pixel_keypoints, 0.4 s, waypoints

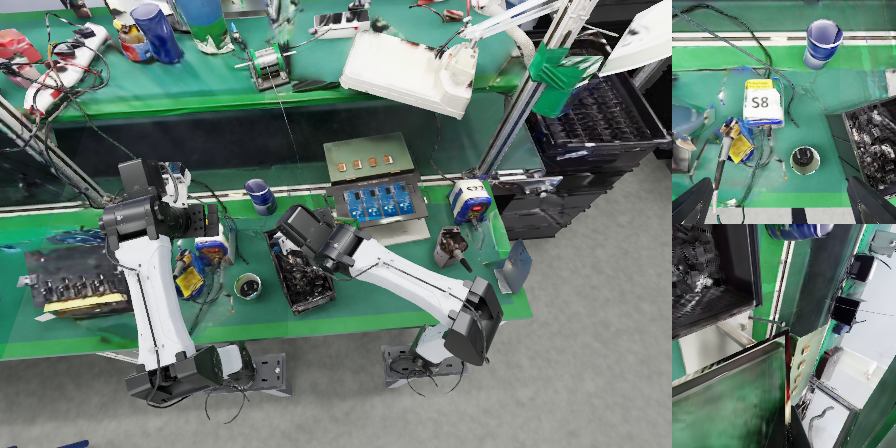R -35 -10 841, -6 -35 93, -29 -89 -36, 3. L -308 -3 774, -2 1 100, 100 -6 2, 95. Camera 980, -2 -47 -88

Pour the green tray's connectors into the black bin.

R536522536516516529518507538 L335496500
